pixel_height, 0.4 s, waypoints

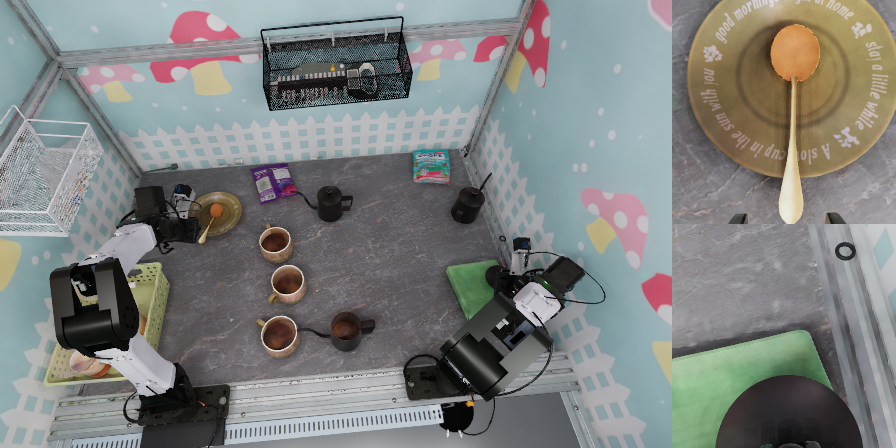R 412 851 393, 3 76 65, 100 1 -6, 15. L -415 840 544, 8 82 57, 99 1 -16, 35. Camera 933, -2 84 55, 100 2 0

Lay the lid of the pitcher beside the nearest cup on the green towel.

R502282057498503499485 L193228093500500500501
